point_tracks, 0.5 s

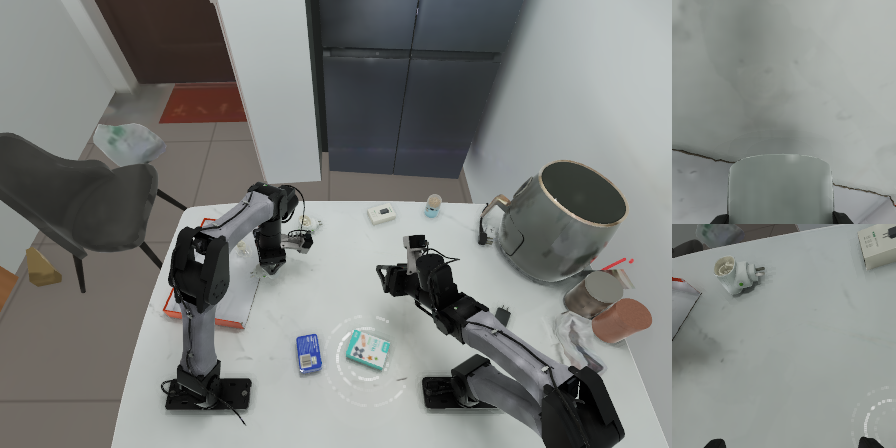R 138 112 931, -46 -29 84, 87 0 49, 61. L -182 112 1020, -11 71 70, 30 69 -66, 46. Camera 980, -3 -57 -82
0: (421.6, 288.6, 0.830)
1: (377.2, 269.0, 0.911)
2: (403.0, 267.2, 0.950)
10: (269.9, 234.6, 0.937)
11: (272.7, 273.6, 0.998)
12: (268.5, 255.5, 1.042)

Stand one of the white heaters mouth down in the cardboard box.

0: (422.3, 287.7, 0.826)
1: (377.2, 267.8, 0.905)
2: (403.1, 265.8, 0.946)
10: (246.4, 261.5, 0.943)
11: (233.2, 282.1, 1.026)
12: (234.4, 275.5, 1.037)
